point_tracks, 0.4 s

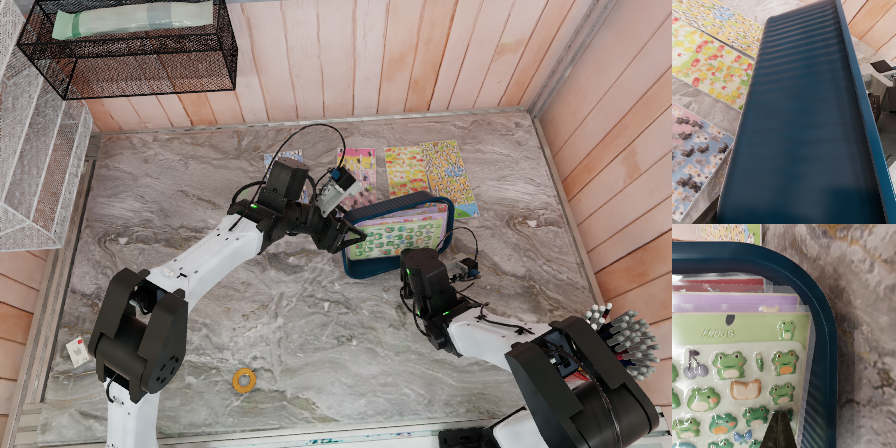R 156 61 875, -7 -46 89, 7 88 46, 0. L 36 5 830, 83 13 54, 38 58 -72, 64. Camera 861, -1 -44 -90
0: (425.2, 286.8, 0.769)
1: (410.3, 249.0, 0.871)
2: (410.2, 257.2, 0.880)
10: (301.0, 218.1, 0.765)
11: (362.8, 239.3, 0.799)
12: (345.6, 214.5, 0.860)

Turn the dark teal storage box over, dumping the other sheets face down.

0: (427.1, 289.0, 0.780)
1: (414.2, 245.7, 0.873)
2: (413.7, 253.3, 0.885)
10: (314.8, 230.3, 0.730)
11: (369.5, 240.0, 0.797)
12: (359.6, 218.7, 0.818)
